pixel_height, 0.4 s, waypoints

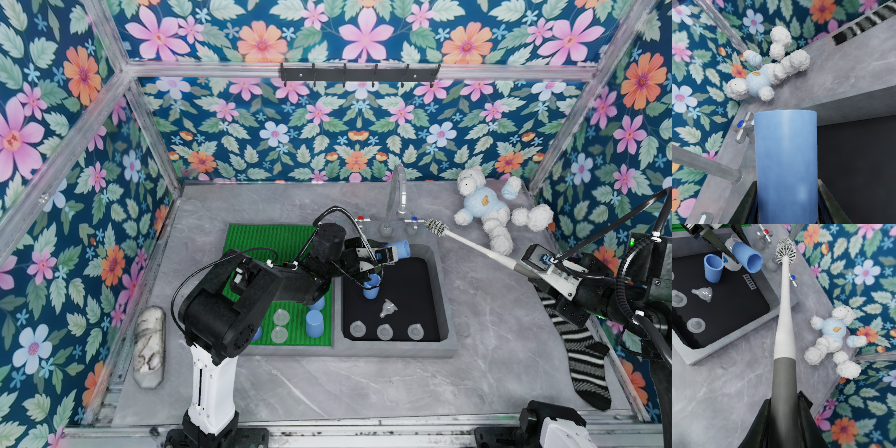R 360 544 332, -25 67 70, 53 -51 68, 19. L 127 725 505, 86 30 42, 20 55 -81, 38. Camera 856, 1 77 63, 100 -1 0

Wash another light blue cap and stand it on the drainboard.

R538279317499492479481 L387243160525526495490
